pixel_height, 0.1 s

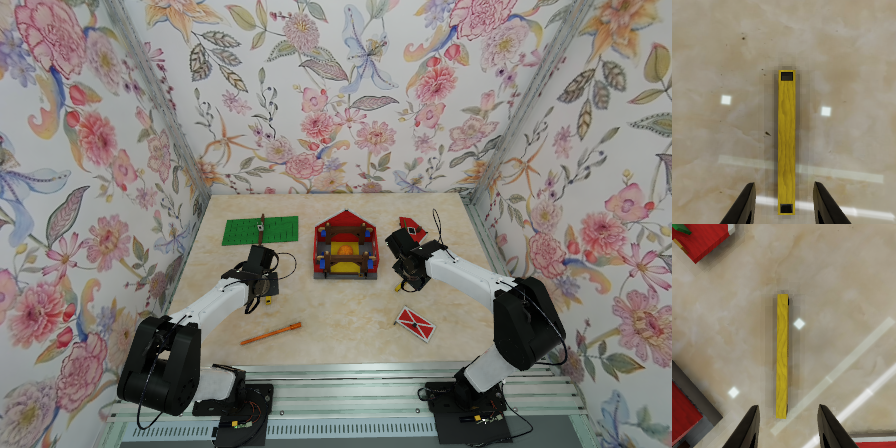R 247 782 458, 22 89 39, 70 13 -70, 37. L -218 808 431, -7 88 46, 99 0 14, 35. Camera 872, 1 76 65, 100 -1 0

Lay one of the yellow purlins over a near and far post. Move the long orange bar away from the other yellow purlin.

R413276083494503486501 L265285064500500500501
